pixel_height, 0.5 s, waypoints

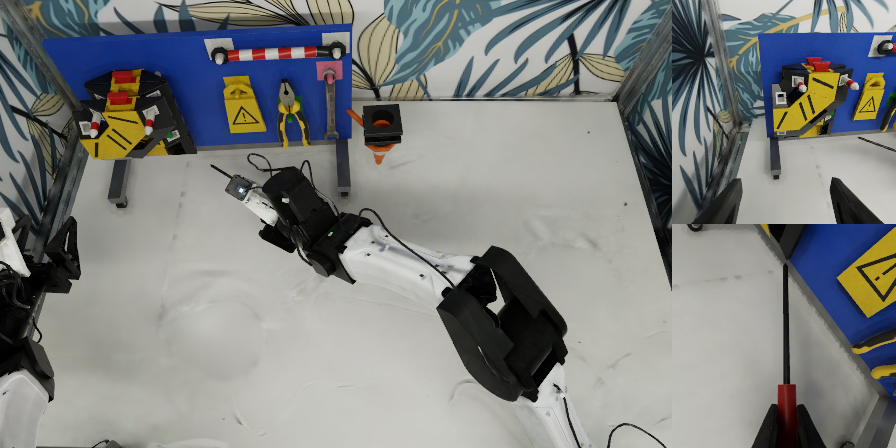R -124 762 452, -46 60 66, 53 -41 74, 12. L -422 634 345, 6 10 99, 100 0 -6, 62. Camera 861, -2 88 48, 100 2 0

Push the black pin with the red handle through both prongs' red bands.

R280158211576472478488 L047226227500500500499
